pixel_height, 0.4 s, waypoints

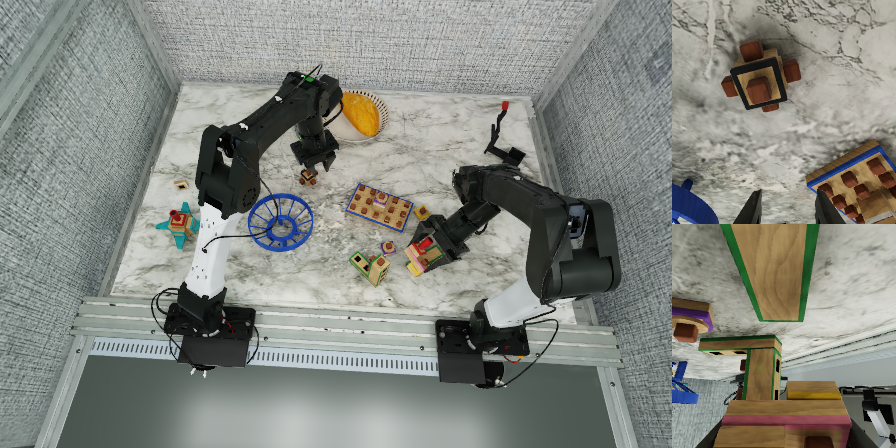R 196 776 320, -61 72 -32, 49 3 -87, 63. L -41 769 554, 10 99 -9, 90 -5 44, 31. Camera 865, 0 89 46, 100 0 0

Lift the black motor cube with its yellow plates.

R421256090500500500459 L309161092507474513495
